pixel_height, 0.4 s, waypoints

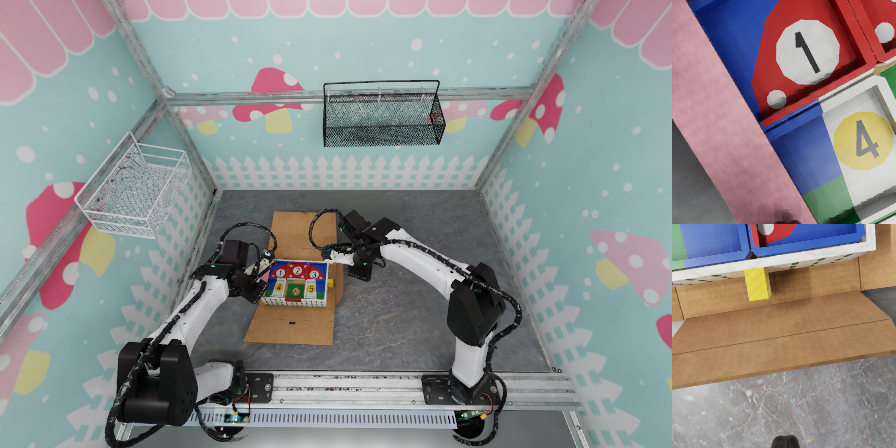R 48 769 384, -22 97 7, 19 -3 98, 0. L -243 810 349, 16 95 28, 84 2 -54, 0. Camera 881, -1 80 59, 100 1 0

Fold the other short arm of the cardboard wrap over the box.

R353275093498499499500 L260296053491499501500
